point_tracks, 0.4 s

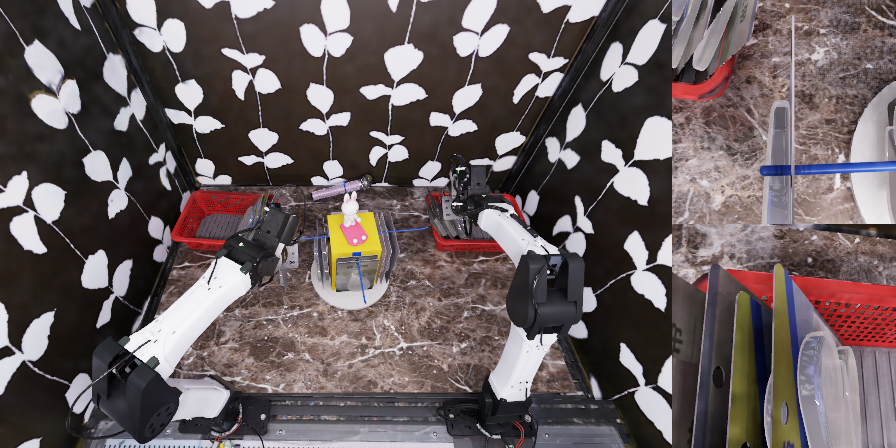R 355 -52 967, 14 -6 99, 98 -10 -15, 19. L -139 66 805, -5 -1 100, 100 -3 5, 3. Camera 874, 1 -63 -78
0: (465.3, 206.8, 0.849)
1: (448.4, 207.3, 0.970)
2: (461.9, 205.9, 0.964)
10: (273.0, 256.0, 0.685)
11: (284.6, 250.5, 0.806)
12: (275.3, 250.8, 0.805)

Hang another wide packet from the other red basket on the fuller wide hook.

0: (465.3, 206.6, 0.847)
1: (448.1, 206.9, 0.968)
2: (461.9, 205.4, 0.963)
10: (273.2, 256.0, 0.684)
11: (283.5, 249.8, 0.805)
12: (275.3, 250.1, 0.803)
